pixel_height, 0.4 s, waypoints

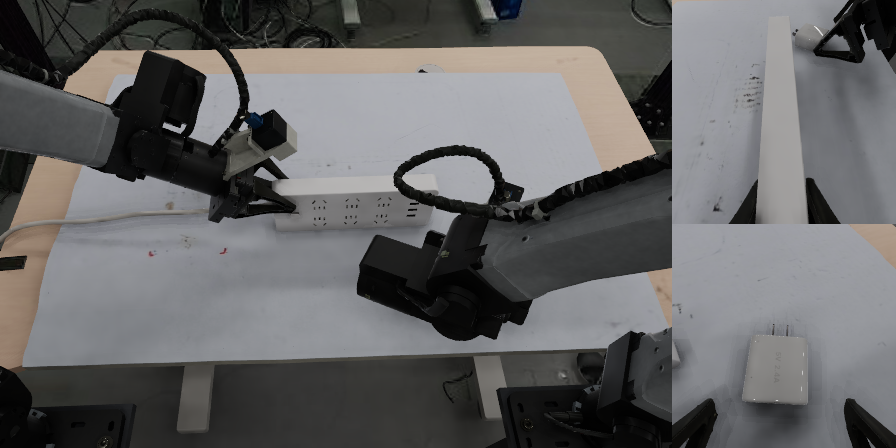R 197 535 287, 40 67 62, 88 -9 -47, 93. L -55 497 361, 84 55 4, 5 0 -100, 31. Camera 566, 2 84 54, 100 -2 0

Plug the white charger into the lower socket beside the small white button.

R486253041517504500501 L285197069500499500500
